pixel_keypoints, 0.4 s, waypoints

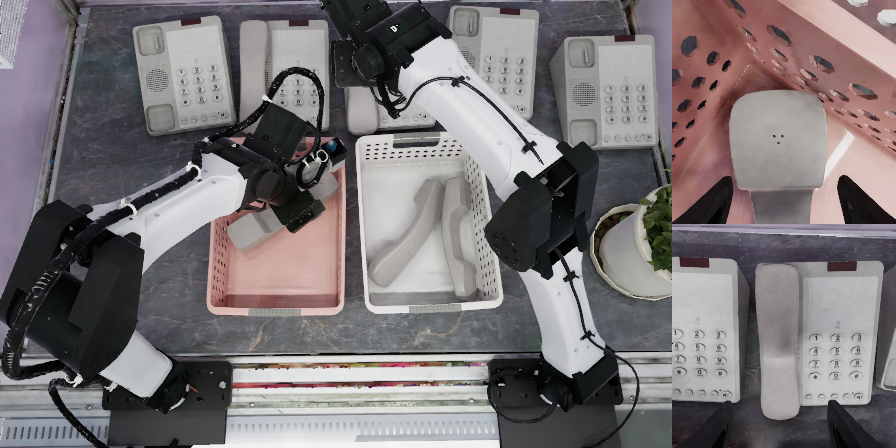R 48 -254 762, -2 -26 97, 100 -5 1, 66. L -57 -46 816, 30 10 95, 55 80 -26, 74. Camera 796, -1 -30 -95

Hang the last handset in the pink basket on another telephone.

R537257500502268500557264500 L439443514483496512452430513
